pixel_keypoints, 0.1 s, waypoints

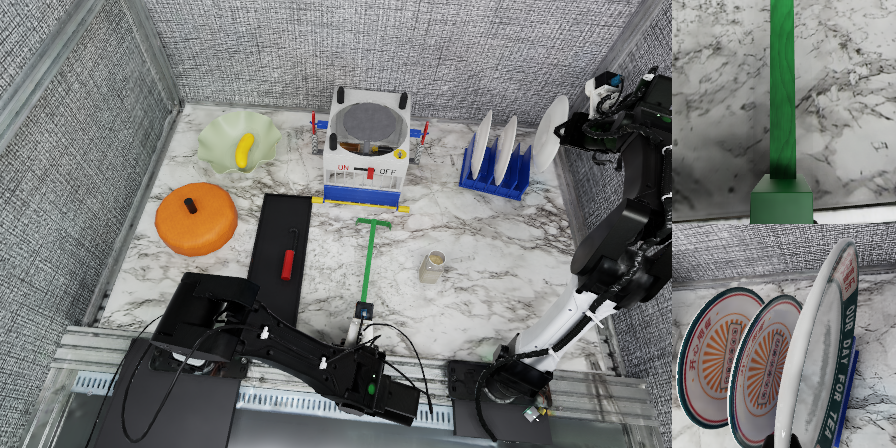R 488 -202 856, -21 -29 94, 95 15 26, 5. L 43 249 799, 9 -8 99, 99 14 -8, 20. Camera 871, 1 -51 -86

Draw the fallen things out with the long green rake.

R771367500720360501728362499 L519725499526684500517682498
